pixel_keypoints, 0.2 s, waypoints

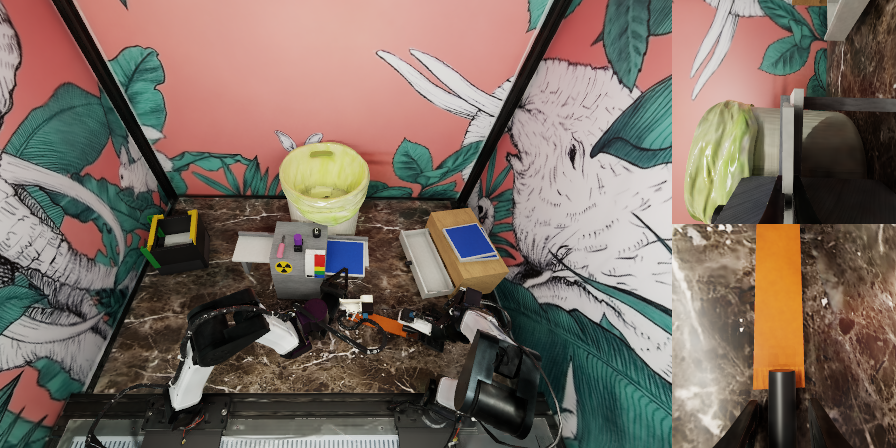R 228 310 893, -52 29 81, 31 -81 49, 37. L 24 139 871, 41 -71 57, -1 62 78, 6. Camera 904, 3 -63 -77

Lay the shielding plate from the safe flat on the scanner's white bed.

R610657500576671502579646498 L489626498506574497506569505
